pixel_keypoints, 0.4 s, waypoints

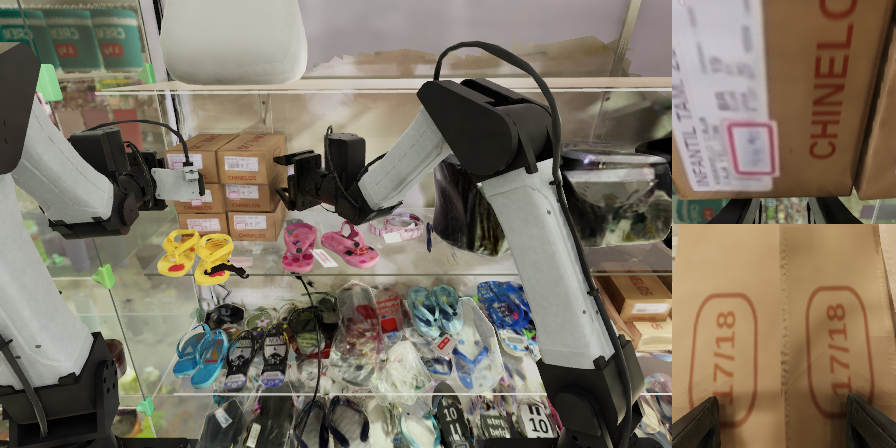R -114 -102 746, -73 -27 63, 1 91 40, 63. L -332 -104 691, -3 -39 92, 0 92 39, 25. Camera 336, -1 -91 -41

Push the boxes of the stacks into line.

R482446498440400500443455496 L299441507332427503329398505
